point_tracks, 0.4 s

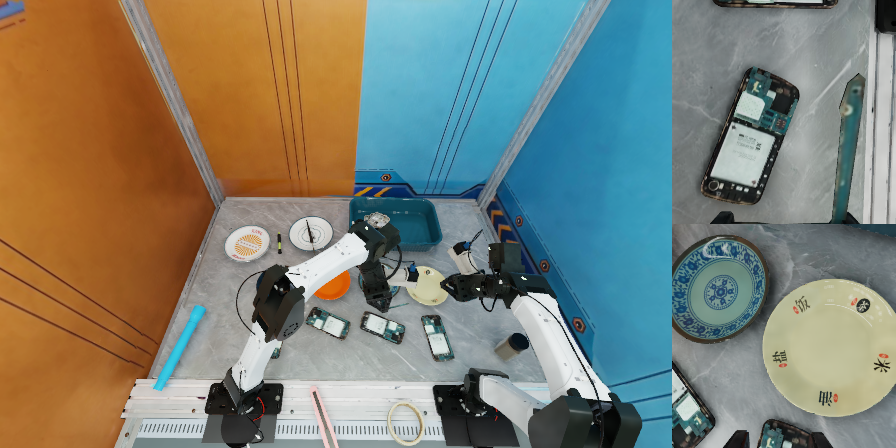R 319 171 788, -39 15 91, 90 -12 41, 27. L 131 220 773, 33 83 46, -1 49 -87, 47. Camera 874, 0 -65 -76
0: (484.8, 286.0, 0.679)
1: (441.7, 285.7, 0.778)
2: (453.8, 282.2, 0.798)
10: (371.2, 270.4, 0.718)
11: (384.5, 311.6, 0.744)
12: (381.2, 294.0, 0.802)

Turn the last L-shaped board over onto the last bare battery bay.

0: (488.3, 285.3, 0.684)
1: (452.0, 289.0, 0.793)
2: (466.6, 287.9, 0.802)
10: (383.0, 282.0, 0.707)
11: (381.5, 318.8, 0.759)
12: (382.9, 300.6, 0.805)
